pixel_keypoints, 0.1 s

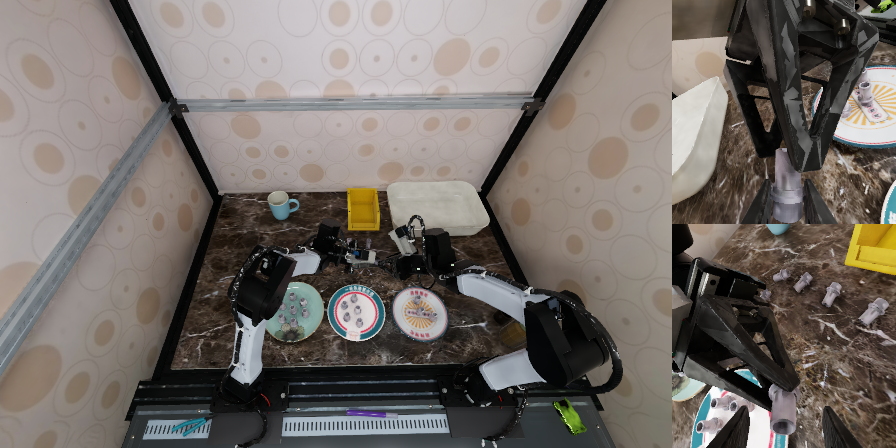R 154 118 862, -72 3 69, 67 -23 71, 48. L 125 121 880, 97 21 15, -17 95 -24, 22. Camera 877, 0 -62 -78

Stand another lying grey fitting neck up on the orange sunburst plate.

R585561500547559516552556484 L503546500538564502540549499
